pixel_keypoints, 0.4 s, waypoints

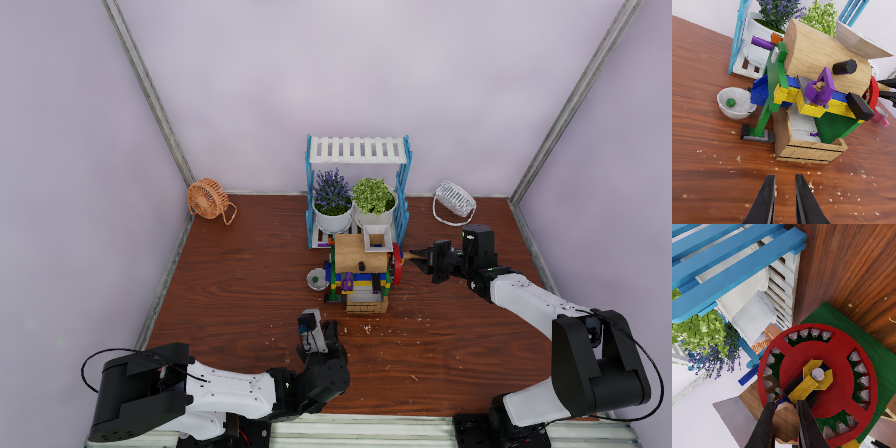R 205 83 885, -67 -11 74, 0 99 15, 16. L -13 239 790, 21 -55 81, 92 -16 -36, 15. Camera 882, 0 -63 -77

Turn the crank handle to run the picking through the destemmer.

R618555510577534510577550508 L482719500500650502489651499
